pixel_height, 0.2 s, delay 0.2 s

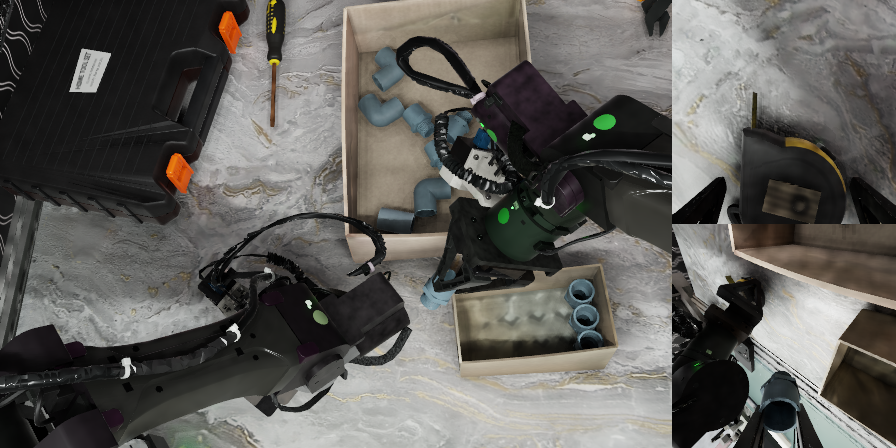R 6 712 214, -60 76 -24, 77 63 8, 22. L -192 841 191, -35 89 30, 64 -1 77, 94. Camera 868, -14 92 36, 99 15 0

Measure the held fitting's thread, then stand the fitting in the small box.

R454281155500500500489 L282339023499502501501
